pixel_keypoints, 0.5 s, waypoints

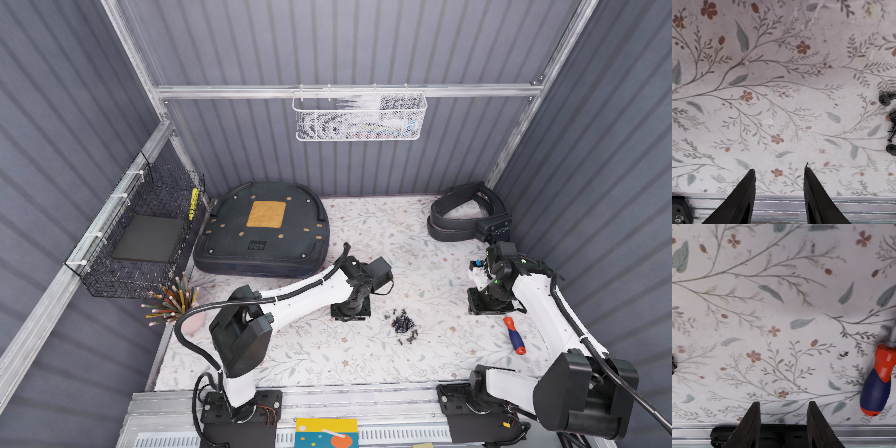R 394 241 810, 1 58 81, 100 -3 1, 33. L 34 254 804, -1 58 82, 100 -1 2, 33. Camera 881, -1 -64 -77

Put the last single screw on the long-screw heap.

done
